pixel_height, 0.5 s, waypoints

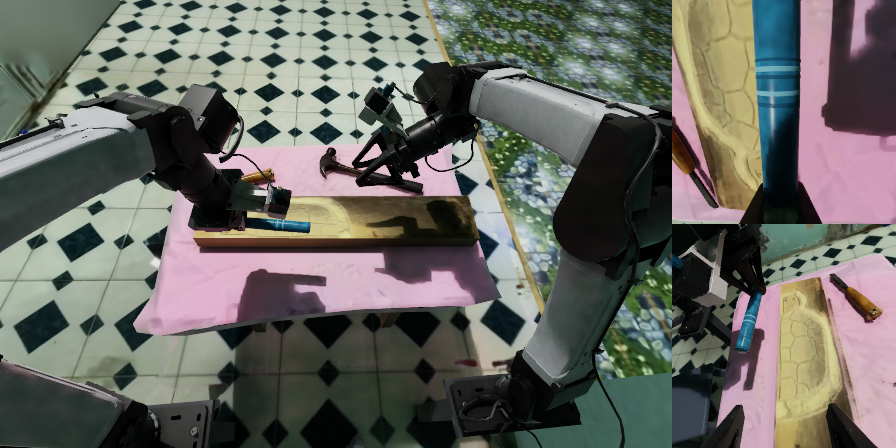R 61 403 382, -84 50 -19, -4 29 95, 60. L -153 457 303, 17 97 15, -7 17 -98, 19. Camera 583, 3 83 55, 100 -4 0

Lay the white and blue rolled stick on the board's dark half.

R362179161498500493501 L279193134515488497481
